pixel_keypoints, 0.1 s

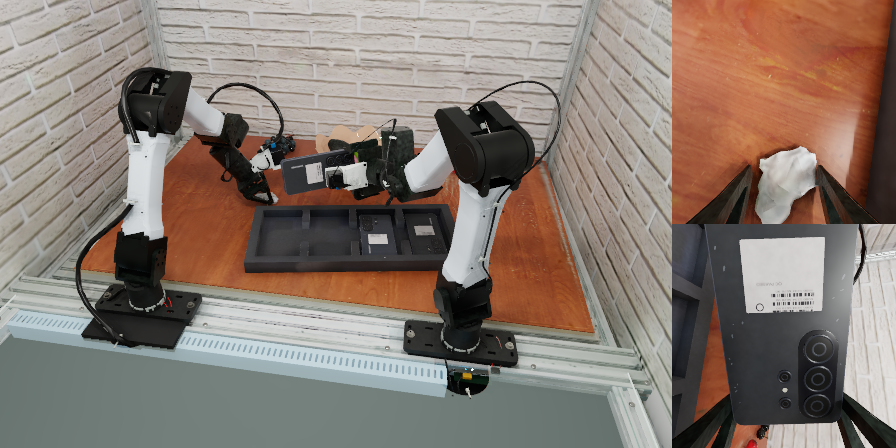R 32 -136 1103, -56 -23 80, -9 -94 -34, 79. L -183 -77 1268, 54 59 61, 27 56 -78, 57. Camera 701, 0 -81 -59

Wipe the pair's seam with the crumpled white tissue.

R546425500514430494513395506 L402413500433462512431452487
